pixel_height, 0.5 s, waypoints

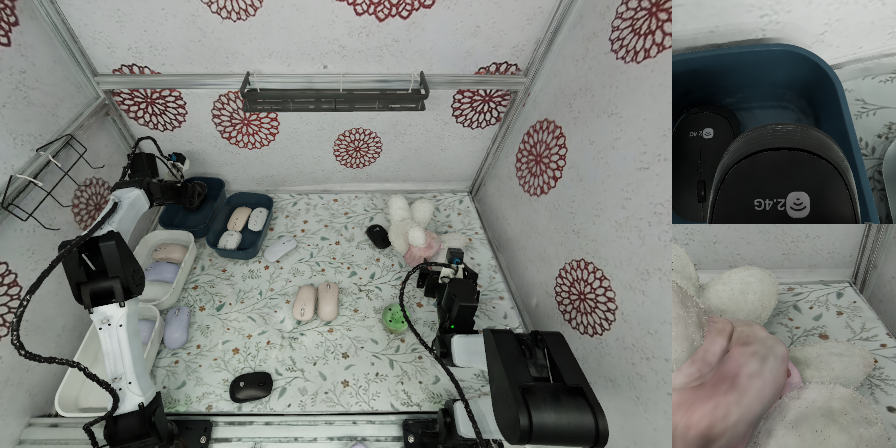R 281 673 422, 18 24 95, 98 -7 -16, 91. L -457 671 688, 18 69 70, 97 -2 -23, 59. Camera 796, 0 77 64, 100 0 0

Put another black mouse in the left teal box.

R444265123500500500500 L201204057492497497487
